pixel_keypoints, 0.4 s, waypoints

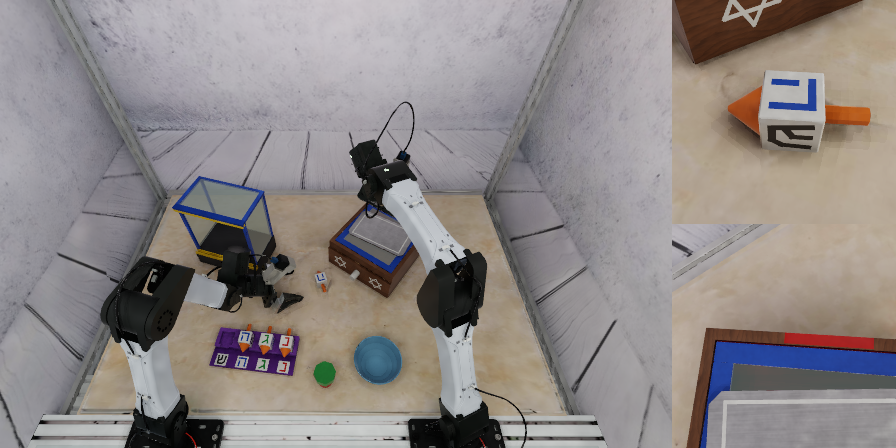R 129 -66 915, 25 4 97, 84 48 -24, 60. L -117 169 973, 84 7 54, 35 69 -63, 92. Camera 879, 0 -65 -76

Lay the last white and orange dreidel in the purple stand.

R543453501534451502563474500 L418588494465614486455560490
